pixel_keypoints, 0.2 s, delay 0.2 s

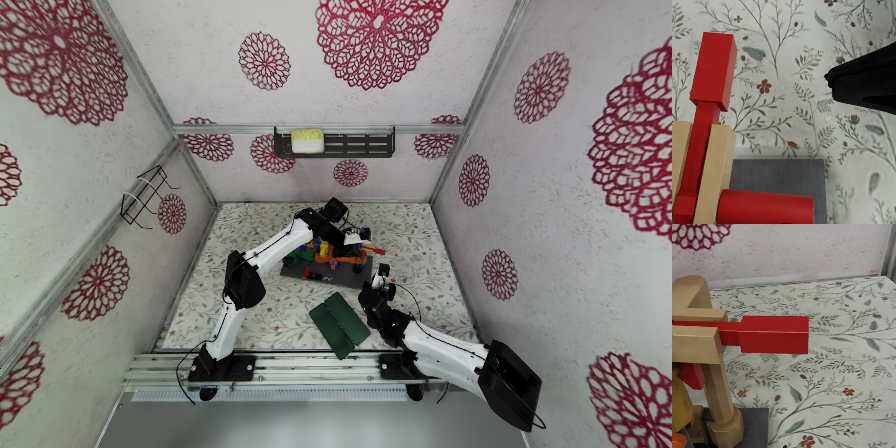R 149 165 800, 18 -61 77, 98 15 -11, 0. L 77 107 816, 69 55 46, -19 76 -62, 0. Camera 887, 0 -64 -77

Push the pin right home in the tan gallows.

R541615500540570500546571500 L499520501522550501523543501
